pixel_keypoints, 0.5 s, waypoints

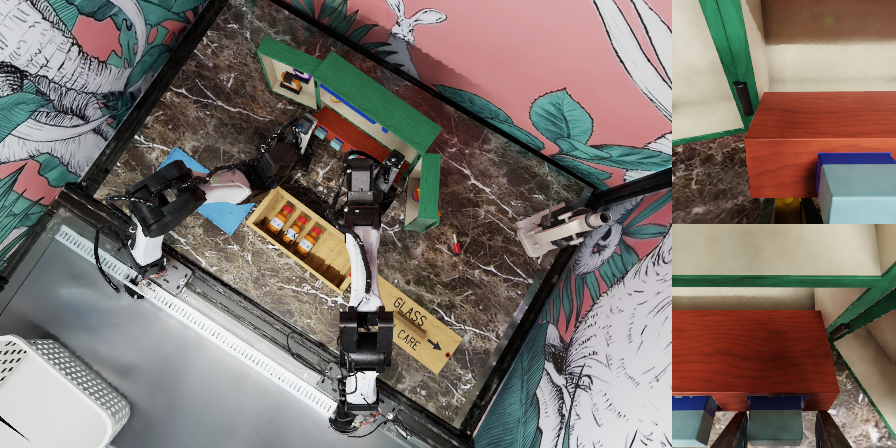R 113 -104 1164, 37 -39 84, 81 59 -8, 37. L -59 -229 1221, 53 -66 54, 81 59 -8, 14. Camera 1229, 0 -12 -99

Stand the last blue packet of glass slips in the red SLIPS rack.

R523476464529434466551459466 L450404497479368499474361498
